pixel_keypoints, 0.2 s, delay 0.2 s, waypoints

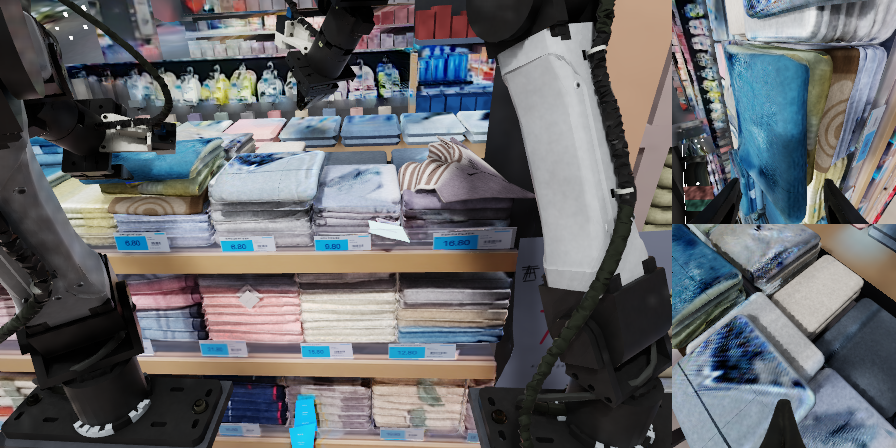R -57 -205 684, -43 45 78, 73 -34 60, 0. L -319 -103 612, 7 15 99, 2 99 -15, 60. Camera 347, -5 -89 -45

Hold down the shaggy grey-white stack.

R496238499462322500471319500 L229360480285445484289365484
